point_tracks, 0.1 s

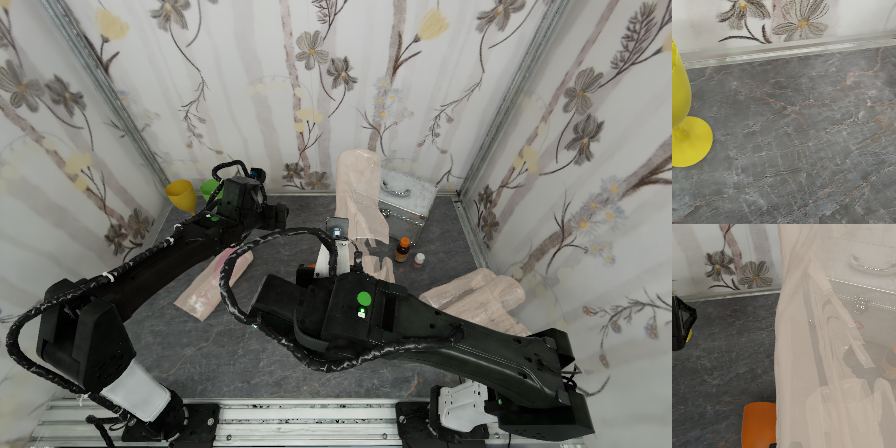R -7 62 502, 3 -43 90, 100 9 2, 4. L -182 -39 772, 21 -21 96, 98 12 -19, 93. Camera 797, 0 -63 -78
0: (329.0, 304.8, 0.394)
1: (325.4, 257.9, 0.502)
2: (338.9, 259.2, 0.503)
10: (247.8, 218.2, 0.658)
11: (289.3, 212.3, 0.762)
12: (251.2, 207.8, 0.783)

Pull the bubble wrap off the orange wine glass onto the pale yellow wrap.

0: (383.1, 311.4, 0.388)
1: (374.1, 261.9, 0.496)
2: (385.5, 261.8, 0.493)
10: (266.0, 224.6, 0.649)
11: (303.2, 232.6, 0.758)
12: (263.7, 228.8, 0.776)
